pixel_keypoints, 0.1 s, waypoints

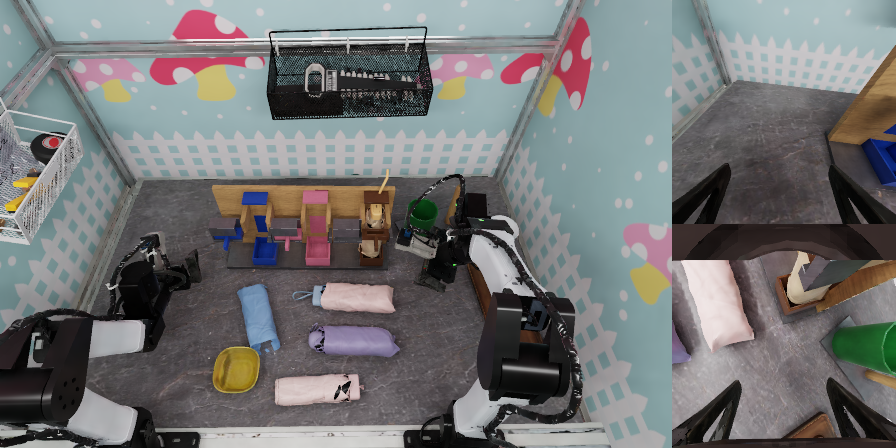R 202 93 906, -37 29 88, 33 -85 41, 92. L -386 79 935, -5 -54 84, 99 -11 -1, 96. Camera 882, 0 -61 -79

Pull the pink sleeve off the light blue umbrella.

R614542468577611435575550459
